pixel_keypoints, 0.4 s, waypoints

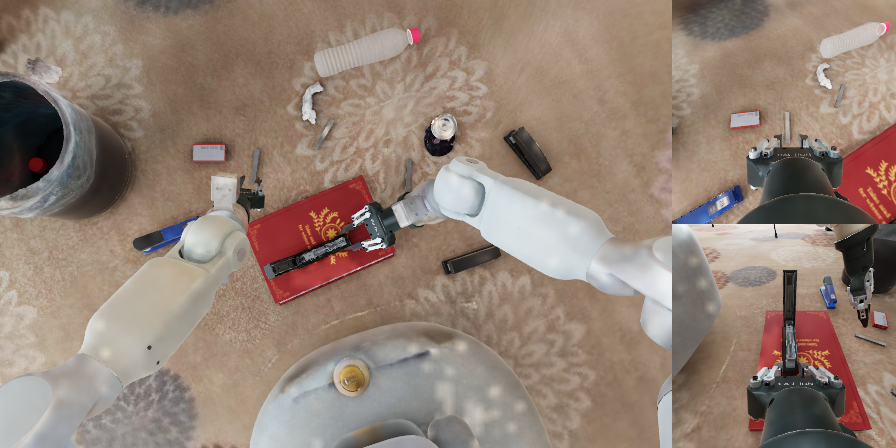R 16 35 1052, -66 33 67, -39 -92 6, 30. L -177 -92 1065, 5 -43 90, 99 11 0, 30. Camera 1120, 1 -7 -100

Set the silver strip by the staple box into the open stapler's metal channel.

R550497500509532501506519499 L407444550428417545409413545
